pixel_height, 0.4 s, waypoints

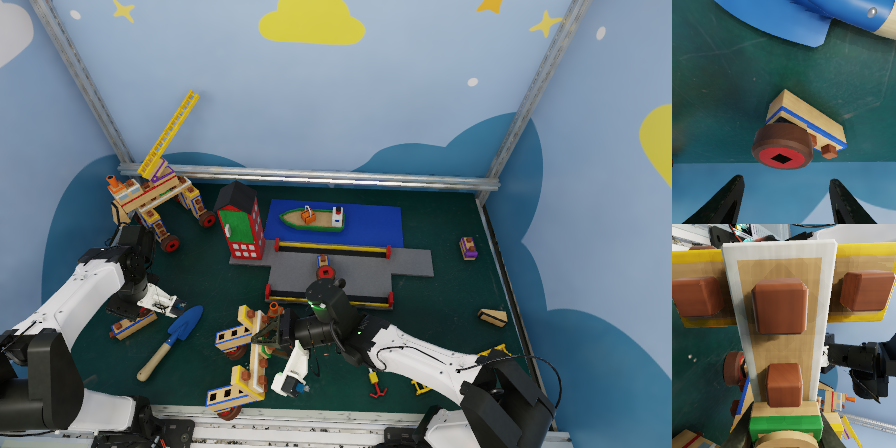R -128 724 268, -92 38 -7, -38 -92 8, 31. L -448 804 391, -34 93 12, -21 5 -98, 62. Camera 901, 3 78 62, 100 -3 0

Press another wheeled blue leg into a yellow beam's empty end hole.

R261343177500500501469 L137300111513455497499
